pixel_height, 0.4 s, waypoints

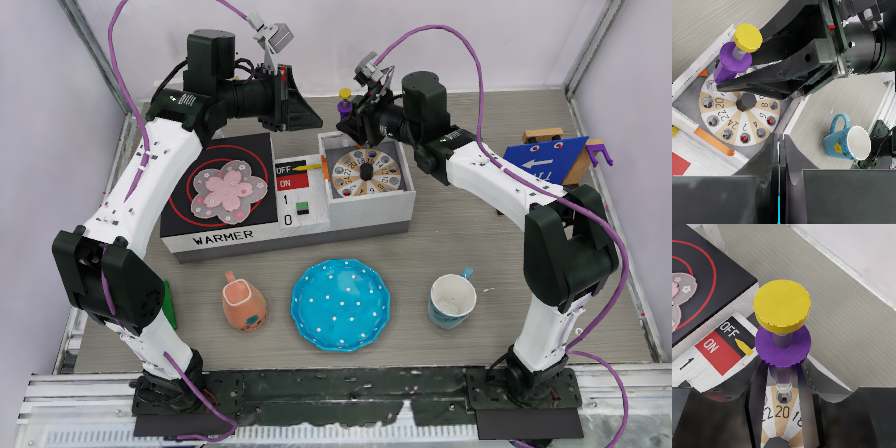R -2 695 644, -77 23 60, 62 2 79, 20. L -57 613 576, 83 37 41, 55 -49 -68, 0. Camera 938, -3 86 51, 100 3 0

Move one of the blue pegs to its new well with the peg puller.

R346123233501497497480 L317104325502504499500
